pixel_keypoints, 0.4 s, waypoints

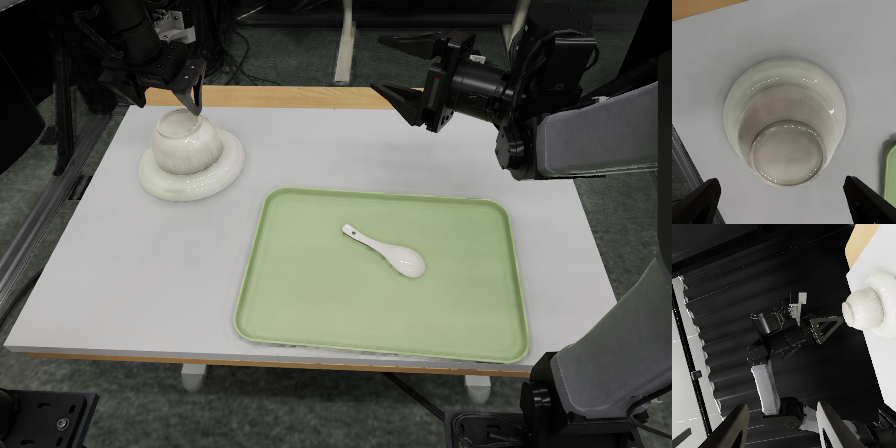R 60 -190 565, -87 -37 32, -12 80 59, 51. L -256 -186 720, 8 53 84, 96 19 -21, 92. Camera 562, -3 -63 -78

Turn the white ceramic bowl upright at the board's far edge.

R646298485552209470540294469 L302214503368323506303308502
